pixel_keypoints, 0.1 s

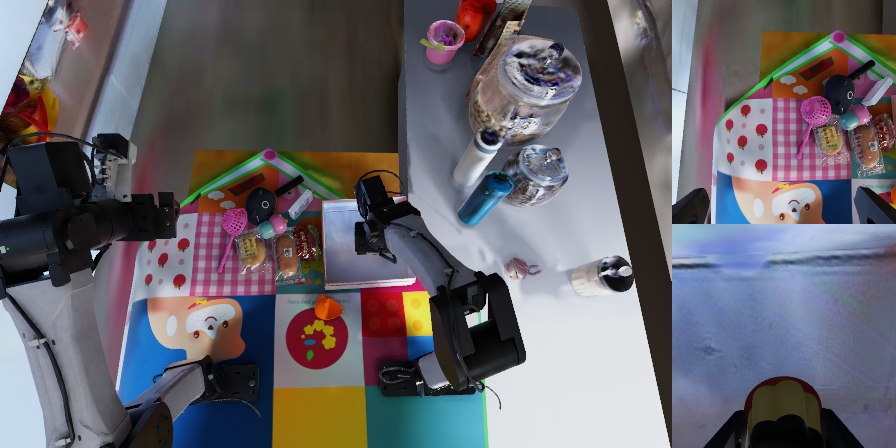R 91 42 901, -1 18 98, 100 -1 1, 48. L -304 -23 618, 0 -18 98, 100 -2 0, 92. Camera 889, 1 -33 -94

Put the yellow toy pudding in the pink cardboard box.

R547515499524526499557526500
